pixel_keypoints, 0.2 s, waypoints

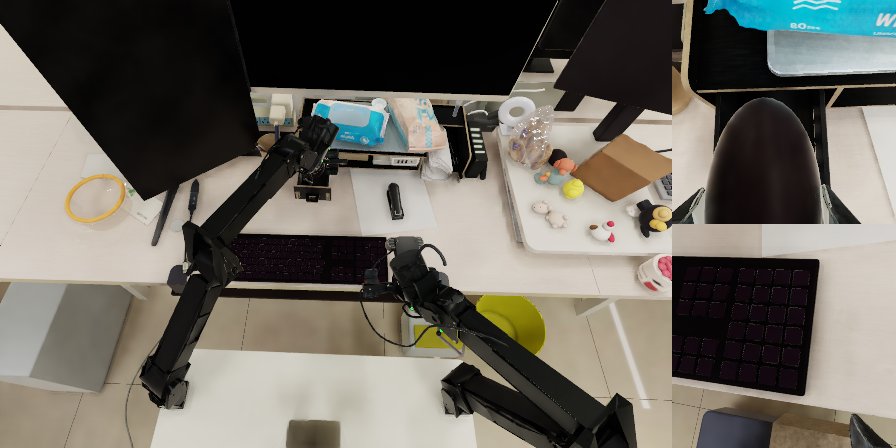R 121 117 853, -22 -13 97, 97 0 22, 88. L -58 -157 966, 1 -13 99, 100 5 -1, 58. Camera 980, 0 -50 -86

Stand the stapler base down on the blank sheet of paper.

R575601500529578499576576501 L475413529489416526468415526
